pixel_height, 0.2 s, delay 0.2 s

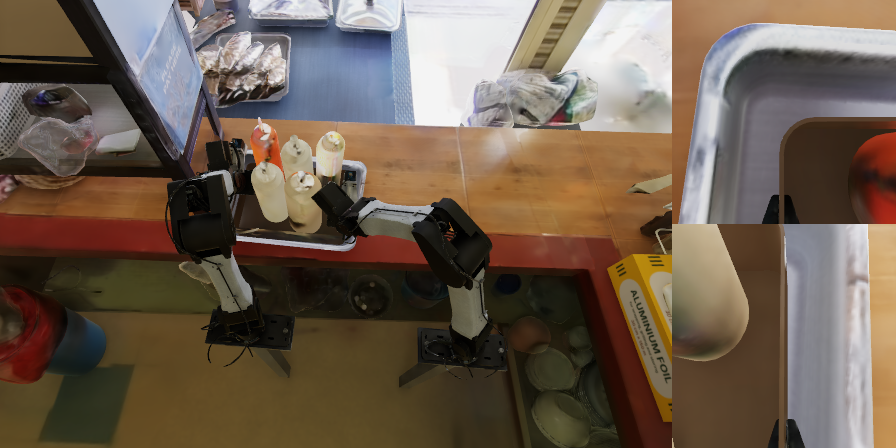R 43 909 532, 4 78 63, 100 2 -8, 2. L -253 912 632, 8 81 59, 100 -3 -9, 3. Camera 947, 1 88 47, 100 -1 0

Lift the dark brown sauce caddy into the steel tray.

R349214061497499499518 L241190031490497505518
